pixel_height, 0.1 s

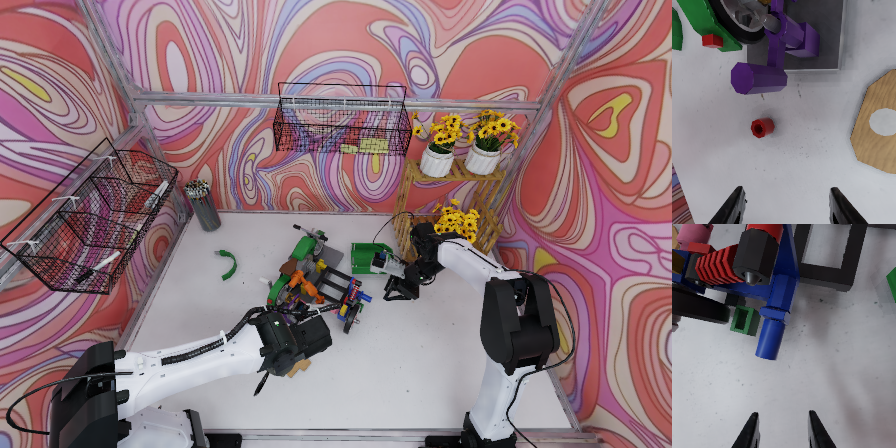R 166 733 444, -55 84 -2, 23 18 96, 28. L -141 706 284, -29 84 46, 78 49 -39, 50. Camera 818, 2 72 70, 100 -2 0

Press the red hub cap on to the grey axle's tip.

R388293085500500500499 L260346097493484477498
